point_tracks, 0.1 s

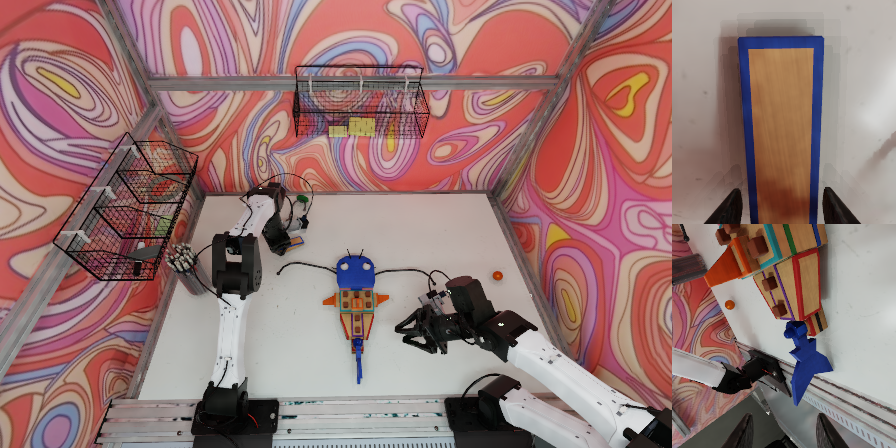R 162 265 757, -80 31 51, 54 75 38, 39. L -192 79 1053, 1 63 78, 49 68 -55, 50. Camera 891, 0 -63 -78
0: (452.7, 326.8, 0.695)
1: (397.6, 326.1, 0.746)
2: (408.9, 341.5, 0.768)
10: (272.8, 225.3, 0.959)
11: (282.9, 255.3, 1.034)
12: (274.6, 240.3, 1.072)

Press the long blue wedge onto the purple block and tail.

0: (452.7, 326.8, 0.695)
1: (397.6, 326.2, 0.745)
2: (408.8, 341.5, 0.768)
10: (272.8, 225.4, 0.960)
11: (282.9, 255.5, 1.034)
12: (274.5, 240.4, 1.073)
